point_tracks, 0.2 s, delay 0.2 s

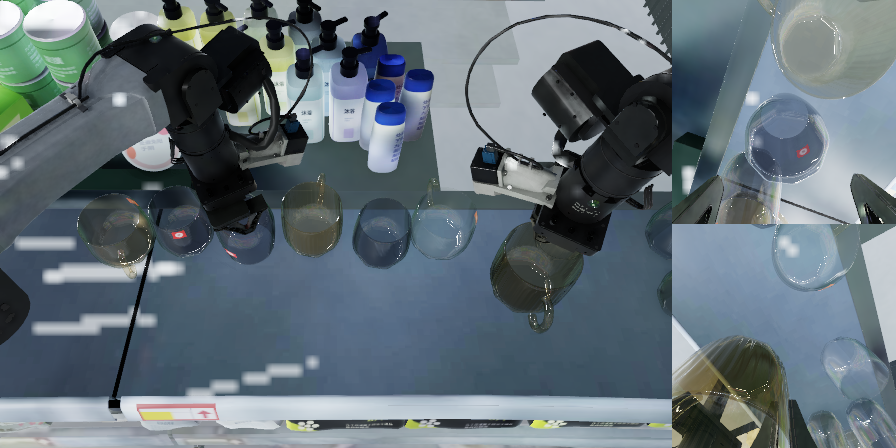R 245 10 602, -6 41 91, 44 -81 39, 9. L -135 -31 684, 9 47 88, 43 78 -46, 92. Camera 709, 2 -49 -87
0: (597.9, 183.2, 0.493)
1: (541.3, 242.5, 0.597)
2: (548.1, 222.7, 0.608)
10: (206.6, 146.5, 0.578)
11: (249.8, 233.3, 0.658)
12: (221.3, 169.9, 0.709)

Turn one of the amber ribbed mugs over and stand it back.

0: (614.9, 128.8, 0.514)
1: (556.9, 192.3, 0.619)
2: (560.8, 179.3, 0.627)
10: (210.9, 153.5, 0.583)
11: (249.8, 239.7, 0.664)
12: (221.7, 175.2, 0.714)
